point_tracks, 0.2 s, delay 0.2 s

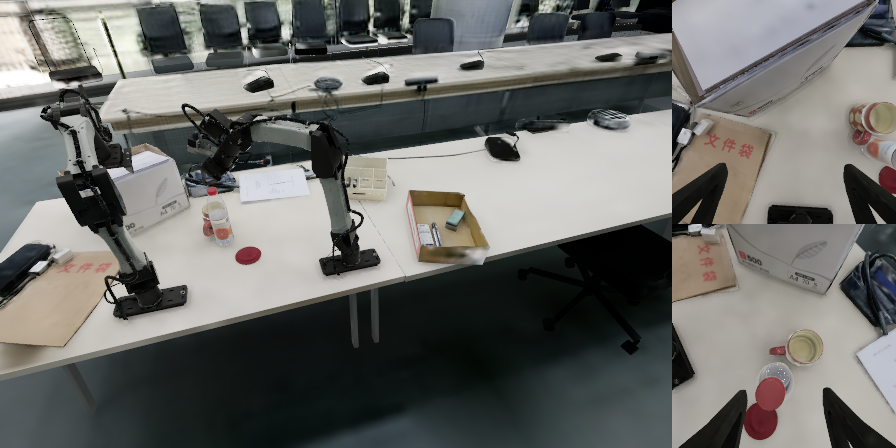R -401 -152 1123, -60 50 62, 28 -60 75, 63. L -674 -158 1058, -14 42 90, 96 -18 23, 94. Camera 849, 0 -78 -63
0: (226.7, 153.8, 1.049)
1: (204.3, 183.6, 1.092)
2: (218.2, 170.7, 1.154)
10: (94.6, 147.5, 0.951)
11: (134.3, 169.3, 1.071)
12: (92.9, 174.7, 1.045)

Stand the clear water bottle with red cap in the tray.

0: (225.9, 165.4, 1.058)
1: (202.8, 194.2, 1.099)
2: (216.6, 180.6, 1.162)
10: (94.7, 147.5, 0.951)
11: (134.3, 169.3, 1.071)
12: (92.9, 174.7, 1.045)
